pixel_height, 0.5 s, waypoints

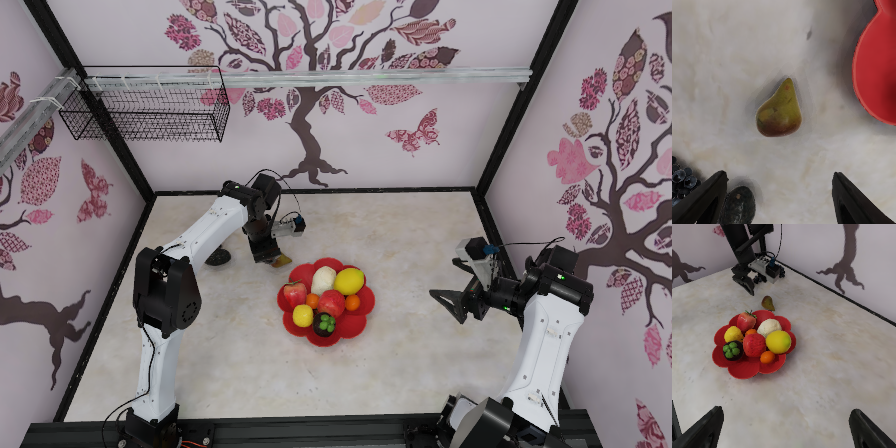R 224 614 367, -69 44 57, 64 2 77, 92. L -184 783 560, 6 98 17, 32 14 -94, 74. Camera 888, 0 77 64, 100 0 0

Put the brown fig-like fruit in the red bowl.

R447278274500500500501 L271248098501497498501
